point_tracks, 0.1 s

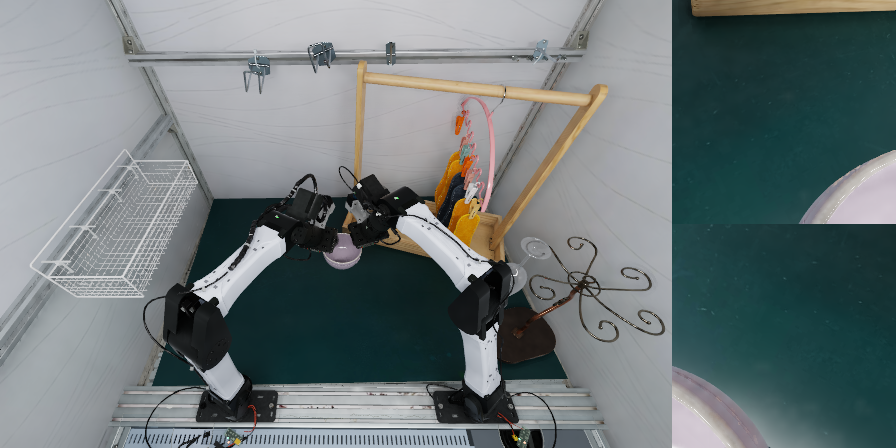R 60 51 826, -32 40 86, 88 -22 43, 8. L -23 48 827, 40 17 90, 88 18 -43, 50. Camera 866, -1 -66 -75
0: (375.1, 225.3, 0.723)
1: (352.8, 243.0, 0.820)
2: (361.0, 240.5, 0.832)
10: (307.6, 234.7, 0.719)
11: (338.9, 242.9, 0.812)
12: (317.6, 238.0, 0.842)

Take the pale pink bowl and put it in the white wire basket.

0: (375.0, 225.0, 0.721)
1: (353.5, 242.1, 0.820)
2: (359.6, 240.3, 0.829)
10: (308.2, 236.7, 0.728)
11: (338.8, 244.7, 0.821)
12: (317.9, 240.0, 0.851)
